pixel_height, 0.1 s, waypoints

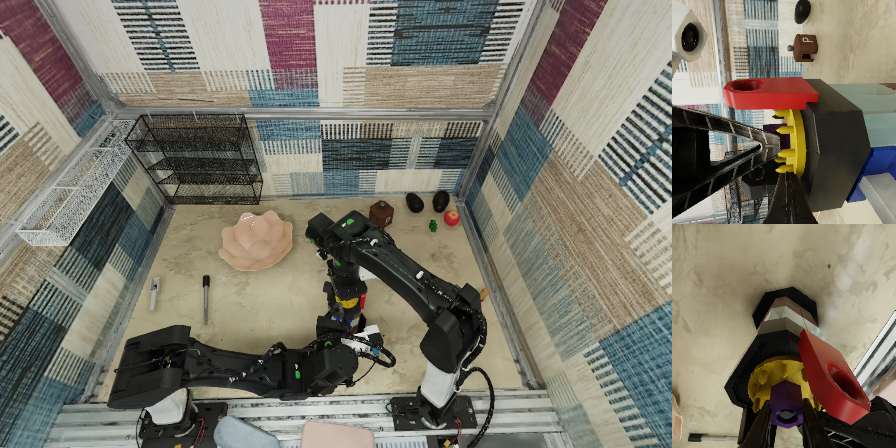R 16 700 362, 0 100 1, 31 0 -95, 22. L -4 716 332, 18 18 97, -2 98 -17, 0. Camera 893, -1 77 64, 100 1 0

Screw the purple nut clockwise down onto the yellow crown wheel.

R346293193499500501493 L341309178498505497500
